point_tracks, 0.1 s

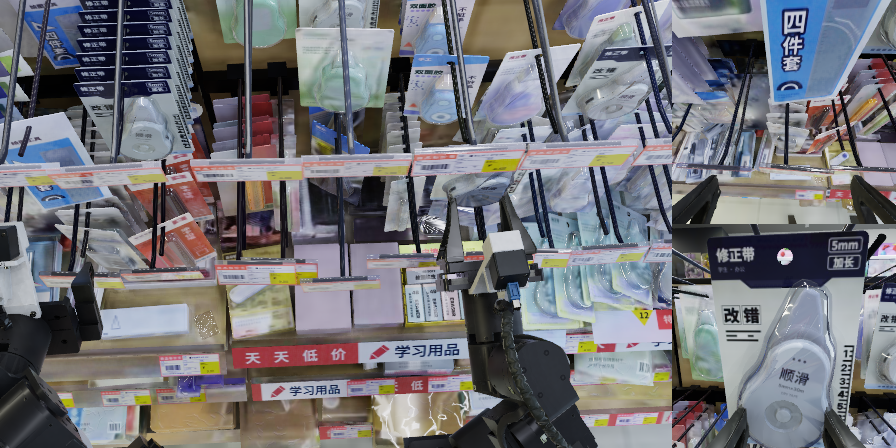R 147 -23 822, -11 -99 9, 99 -11 3, 50. L -311 56 840, -7 -57 82, 100 -7 4, 93. Camera 1213, 0 -36 -93
0: (492.8, 318.0, 0.812)
1: (444.6, 205.7, 0.821)
2: (511.9, 198.6, 0.823)
10: (12.2, 356.3, 0.741)
11: (96.2, 272.8, 0.842)
12: (-12.1, 280.3, 0.837)

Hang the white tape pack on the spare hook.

0: (514.7, 321.8, 0.807)
1: (465.0, 211.4, 0.814)
2: (515.0, 201.7, 0.818)
10: (12.1, 356.3, 0.741)
11: (96.2, 272.8, 0.842)
12: (-12.1, 280.3, 0.837)
